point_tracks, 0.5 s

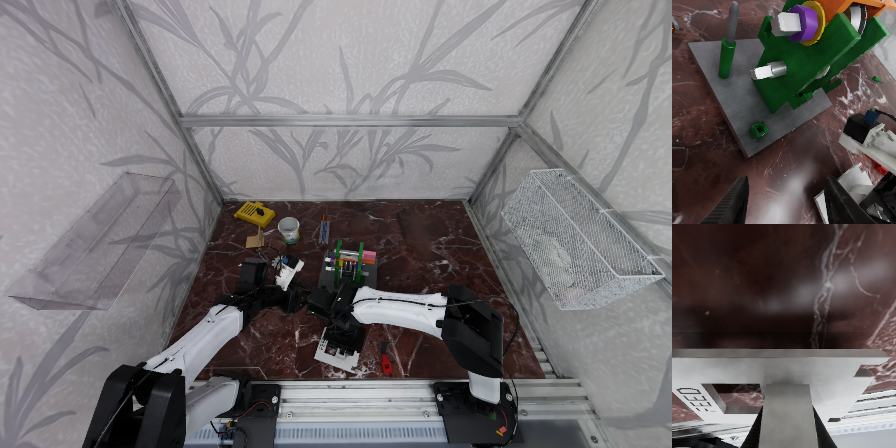R 19 358 688, -6 81 59, 95 23 -22, 25. L -89 205 725, 74 10 66, 64 18 -74, 54. Camera 800, 0 -64 -77
0: (346.2, 326.3, 0.617)
1: (335.1, 347.3, 0.693)
2: (350.2, 352.7, 0.683)
10: (269.3, 296.5, 0.646)
11: (313.4, 297.5, 0.698)
12: (299.8, 287.7, 0.753)

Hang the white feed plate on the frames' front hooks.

0: (346.9, 324.3, 0.601)
1: (336.6, 346.5, 0.675)
2: (348.2, 350.7, 0.669)
10: (269.3, 296.5, 0.646)
11: (313.5, 297.4, 0.698)
12: (299.7, 287.7, 0.753)
